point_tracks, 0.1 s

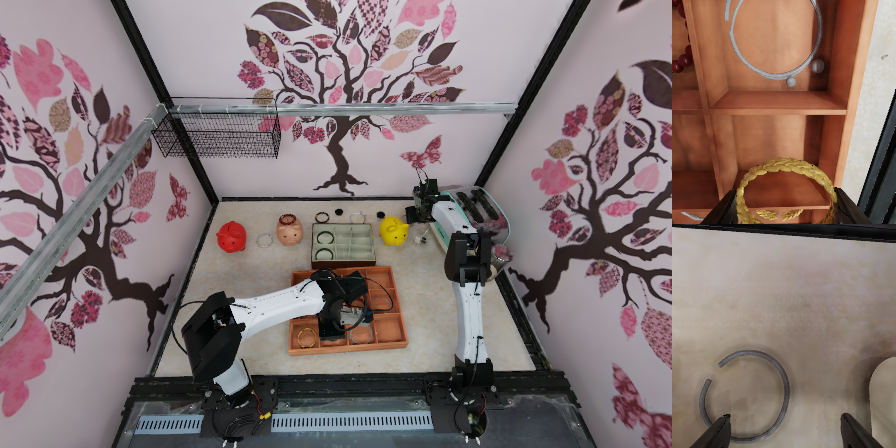R 331 -24 1123, -1 17 98, 100 -8 2, 66. L -10 304 786, 5 66 75, 8 75 -66, 56. Camera 883, 0 -64 -77
0: (425.6, 211.9, 1.005)
1: (405.7, 219.1, 1.123)
2: (426.3, 217.4, 1.124)
10: (329.8, 311.8, 0.696)
11: (333.3, 342.5, 0.761)
12: (331.5, 316.3, 0.811)

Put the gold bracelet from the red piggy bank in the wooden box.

0: (425.7, 210.7, 1.005)
1: (410.7, 217.0, 1.123)
2: (421.9, 216.2, 1.123)
10: (329.6, 312.7, 0.699)
11: (332.6, 335.2, 0.779)
12: (331.9, 323.0, 0.802)
